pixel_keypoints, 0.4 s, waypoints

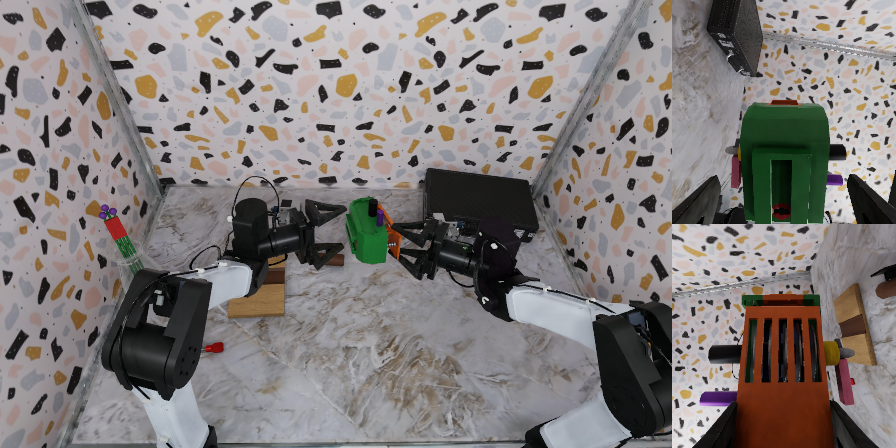R 126 30 801, -89 -29 36, 1 78 63, 62. L 6 10 823, 92 -23 33, 2 -79 -61, 95. Camera 848, 3 -66 -75

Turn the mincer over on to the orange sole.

R621550500563511516561533484 L456531504512473499509541505
